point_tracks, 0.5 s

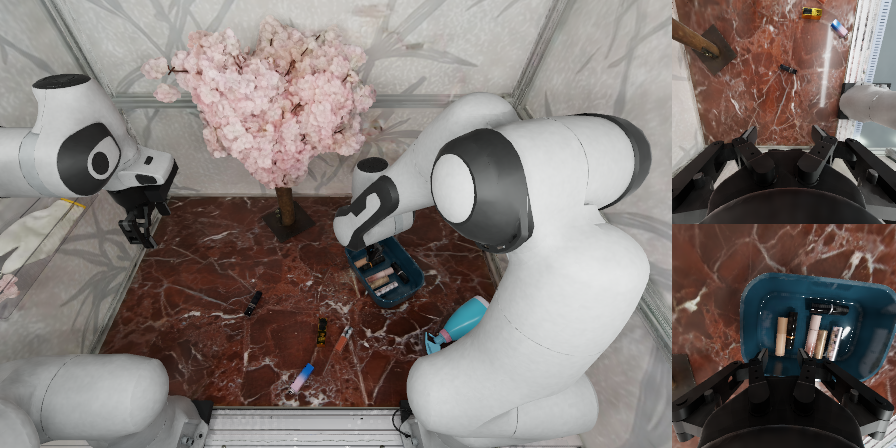R 83 80 966, 1 64 77, 56 63 -54, 47. L -385 10 707, -1 64 77, 2 77 -64, 85. Camera 872, -1 -65 -76
0: (366.6, 224.9, 0.874)
1: (357.3, 243.4, 0.984)
2: (371.0, 258.7, 0.948)
10: (132.6, 188.4, 0.615)
11: (150.4, 248.2, 0.673)
12: (166.1, 210.5, 0.740)

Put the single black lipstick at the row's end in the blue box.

0: (343.7, 228.5, 0.845)
1: (335.6, 247.9, 0.953)
2: (351.3, 262.3, 0.920)
